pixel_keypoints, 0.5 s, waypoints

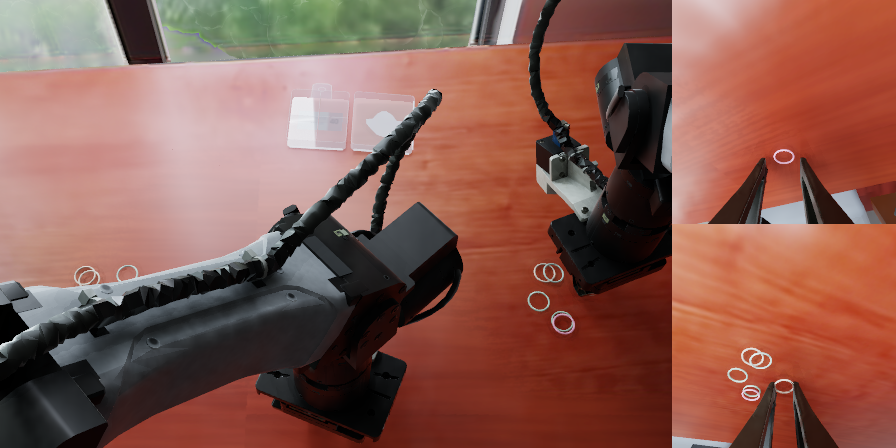R 235 52 750, 0 51 86, 93 -33 19, 20. L -4 159 693, -1 51 86, 92 33 -19, 34. Camera 696, 0 -50 -87

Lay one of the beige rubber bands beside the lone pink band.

R582542411550650425588630424 L279467536347569541280573526
